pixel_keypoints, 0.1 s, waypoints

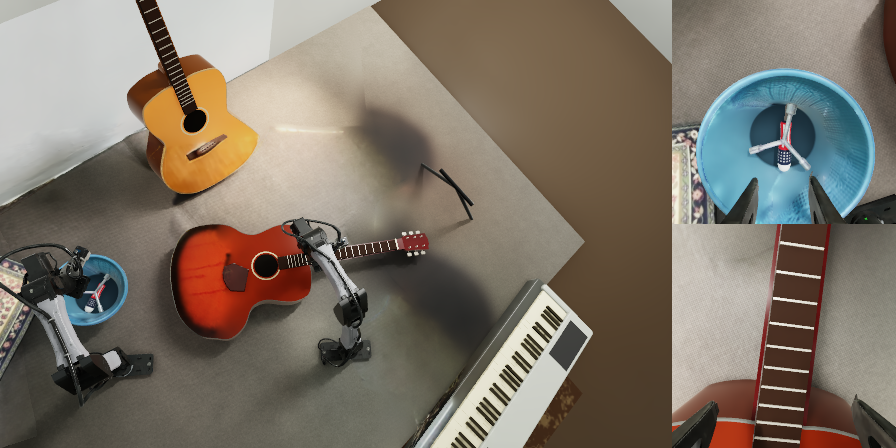R -54 111 1564, 18 20 96, 32 91 -25, 92. L -804 174 1320, -10 -2 100, 93 35 10, 34. Camera 1664, 21 -29 -93

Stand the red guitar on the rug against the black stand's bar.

R474535505479522504485564504 L226592499257588500237577499
